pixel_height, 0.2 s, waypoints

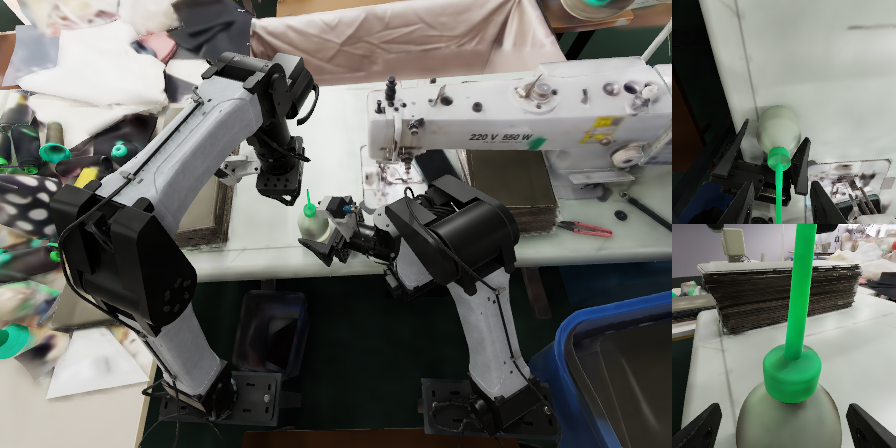R -93 650 332, -90 14 41, 41 1 91, 91. L -123 538 342, 0 100 0, 6 0 100, 42. Camera 693, -7 89 45, 100 7 0

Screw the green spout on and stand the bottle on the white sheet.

R314224037501498502500 L297195143499500500495
